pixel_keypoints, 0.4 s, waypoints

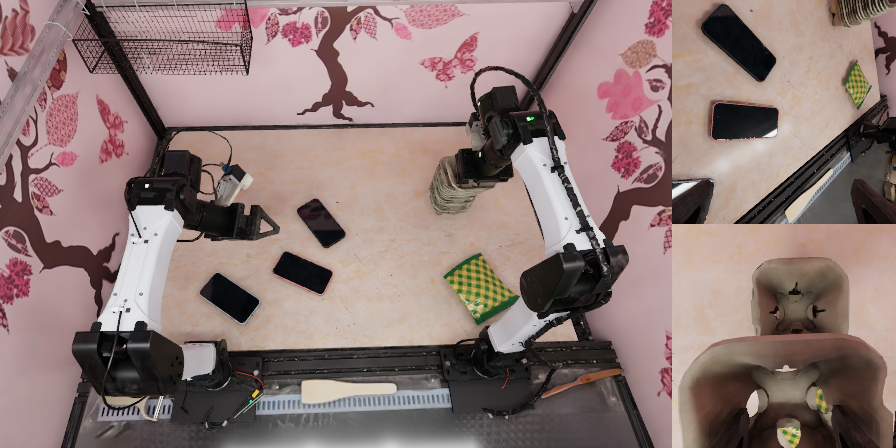R 303 -106 834, 0 19 98, 100 -5 1, 54. L -164 12 772, 63 21 75, 77 -4 -64, 92. Camera 917, 0 -49 -87

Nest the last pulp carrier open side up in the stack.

R657395528618425525653421524 L371490500441507497405510502
